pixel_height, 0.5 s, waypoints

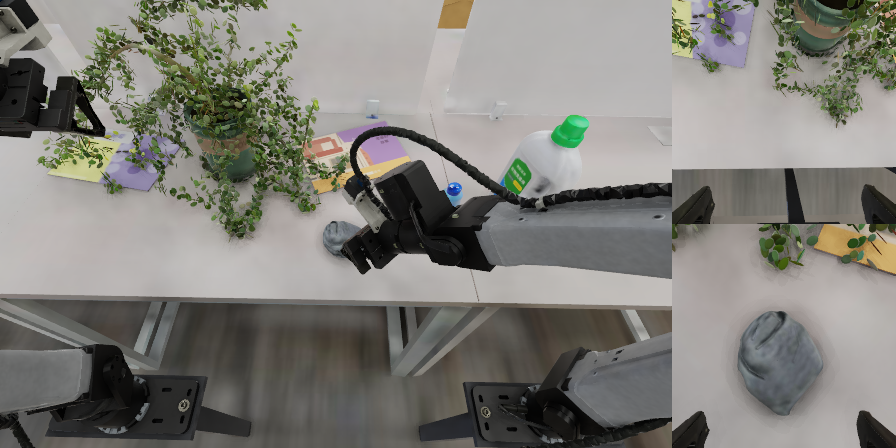R 54 493 321, -43 77 47, 74 0 67, 92. L -347 255 326, 3 90 44, 100 -2 -1, 93. Camera 566, 0 82 58, 100 0 0

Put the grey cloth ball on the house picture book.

R360234078503499502501 L059129311
